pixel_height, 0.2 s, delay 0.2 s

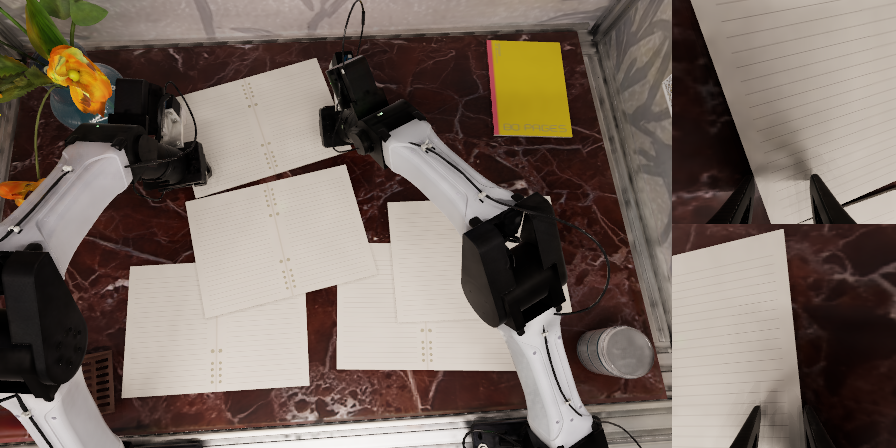R 13 740 408, -28 82 50, 95 19 23, 32. L -235 739 306, 17 95 26, 97 -20 10, 41. Camera 758, 2 96 28, 100 -2 0

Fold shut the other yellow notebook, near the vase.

R326127013500495503501 L200162048526506496499
